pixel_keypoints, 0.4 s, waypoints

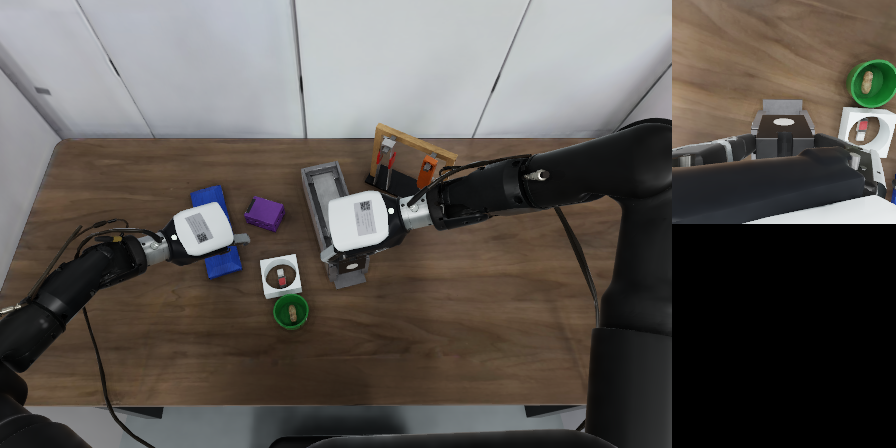R 29 54 758, 0 54 84, -96 23 -14, 49, tips -49 123 171, -45 189 168, -39 123 101, -55 122 97, -76 121 92. L -229 53 864, -6 33 94, 95 -28 16, 85, tips 33 103 180, 32 208 174, 27 120 107, 46 120 106, 66 124 106. Camera 828, 0 -47 -88

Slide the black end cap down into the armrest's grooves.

R520496503524550498514555507t500500500i500499500l500500500 L371512500412528501356552499i500499500m500500500
